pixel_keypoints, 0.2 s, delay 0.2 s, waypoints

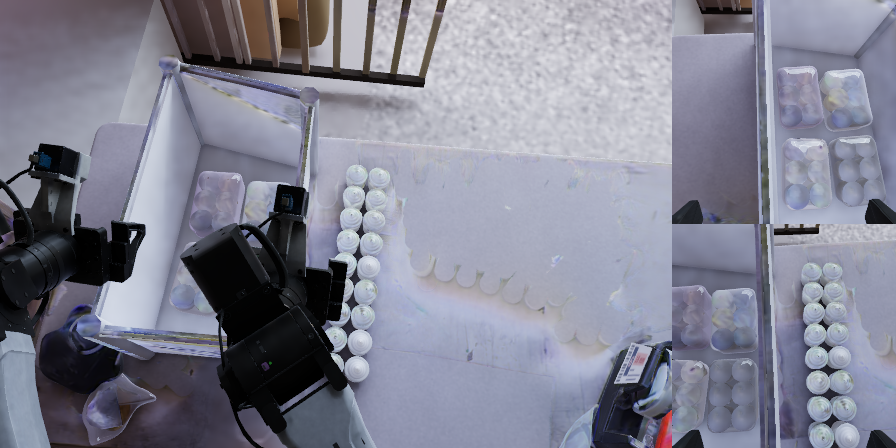R -50 46 647, 9 -31 95, 99 14 -4, 84. L -283 4 654, 17 -30 94, 98 14 -14, 84. Camera 895, 2 -36 -93

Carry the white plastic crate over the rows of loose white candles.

R438631465409548468499567474 L197566471307517479221499474
